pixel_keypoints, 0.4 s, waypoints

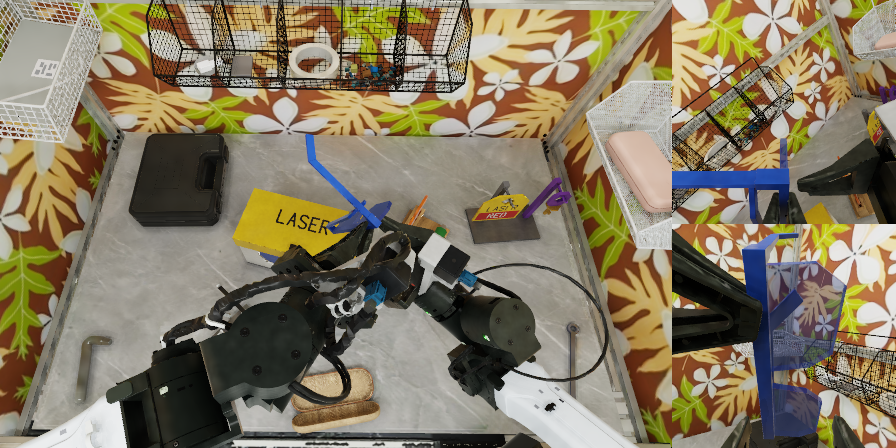R 39 11 503, -76 -65 -10, 60 -75 28, 48. L 29 10 431, 51 -70 49, 71 67 22, 5. Camera 834, 1 -46 -89

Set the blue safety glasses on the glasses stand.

R601613536524549540545505532 L462634525529516526516498531
